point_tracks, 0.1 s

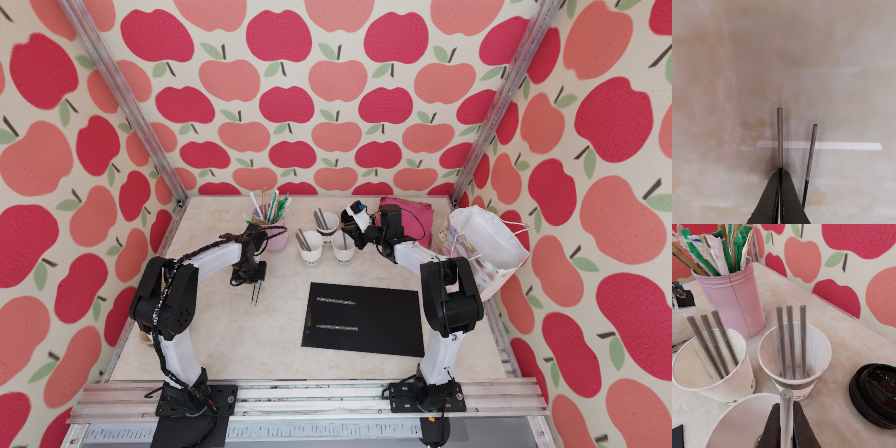R 32 14 950, -77 -16 62, 58 -59 57, 7. L -276 193 964, -5 54 84, 100 2 5, 2. Camera 890, 1 -63 -78
0: (376.3, 234.6, 0.876)
1: (343.2, 230.6, 0.942)
2: (347.8, 225.7, 0.958)
10: (247.3, 266.0, 0.863)
11: (258.0, 280.9, 0.964)
12: (251.4, 280.8, 0.963)

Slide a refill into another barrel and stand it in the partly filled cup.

0: (375.8, 236.4, 0.878)
1: (342.7, 232.3, 0.943)
2: (346.5, 228.2, 0.957)
10: (247.9, 266.4, 0.866)
11: (259.0, 281.5, 0.966)
12: (253.1, 281.5, 0.965)
